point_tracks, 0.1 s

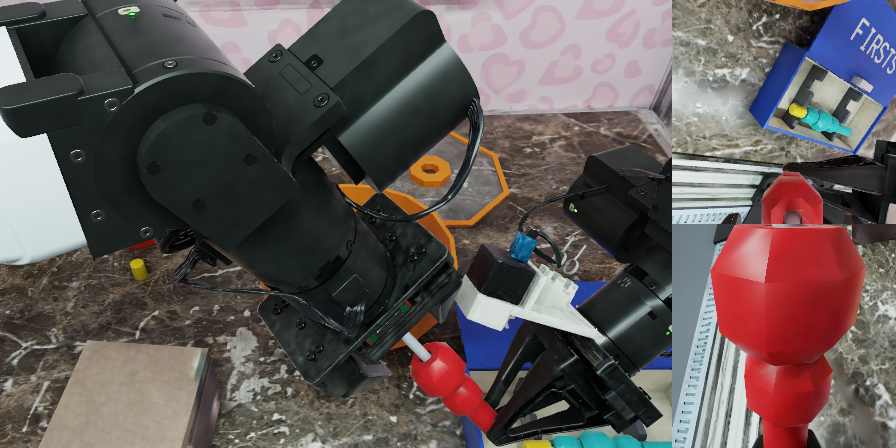R 122 143 423, -73 67 16, -11 -35 93, 15. L 44 74 384, 45 49 75, 72 -69 2, 46. Camera 543, 0 -71 -70
0: (636.0, 313.6, 0.403)
1: (512.5, 435.8, 0.406)
2: (494.0, 403.7, 0.439)
10: (317.5, 254.1, 0.294)
11: (438.1, 300.2, 0.385)
12: (366.6, 369.6, 0.383)

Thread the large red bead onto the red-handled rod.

0: (636.0, 313.6, 0.403)
1: (508.2, 428.4, 0.413)
2: (497.8, 410.3, 0.432)
10: (291.7, 239.7, 0.279)
11: (420.0, 296.6, 0.370)
12: (344.4, 366.4, 0.368)
